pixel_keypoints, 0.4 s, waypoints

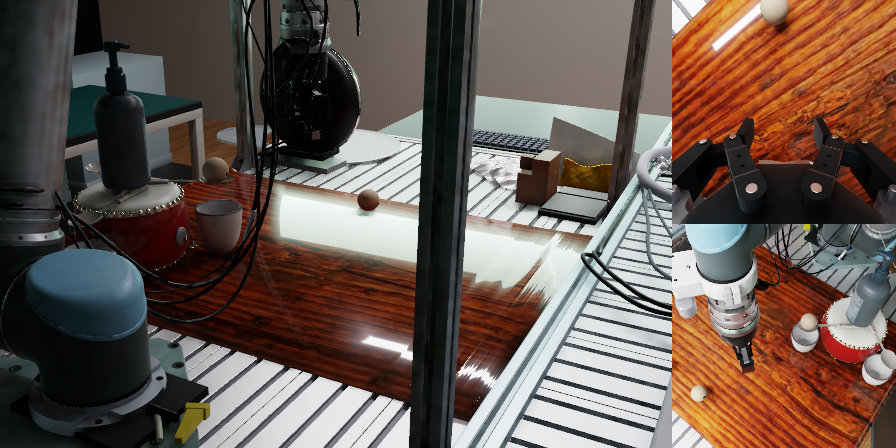R -53 -138 1345, -1 93 36, 43 33 -84, 65. Camera 507, 0 -93 -37

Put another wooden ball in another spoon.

R533335568520423562544440570
